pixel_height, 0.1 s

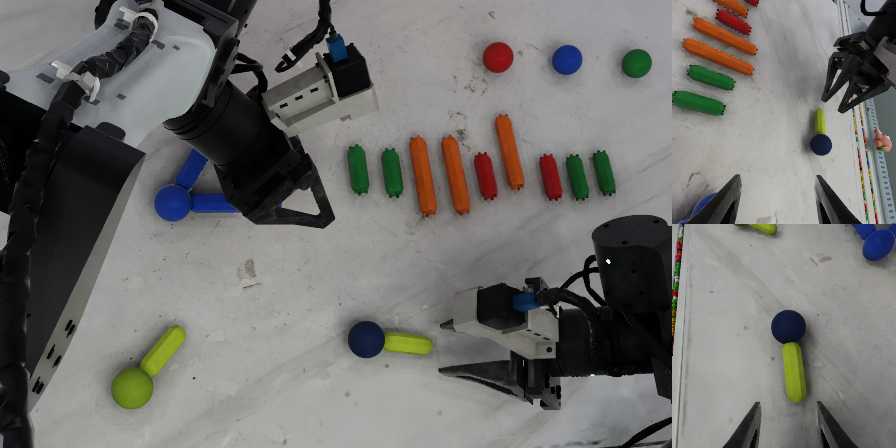R 308 691 178, -73 68 6, 9 2 100, 39. L 161 641 290, 78 59 -20, 17 -51 -84, 53. Camera 728, 25 89 37, 96 -27 0

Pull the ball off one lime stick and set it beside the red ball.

R454348037501500500500 L310199087498499501501
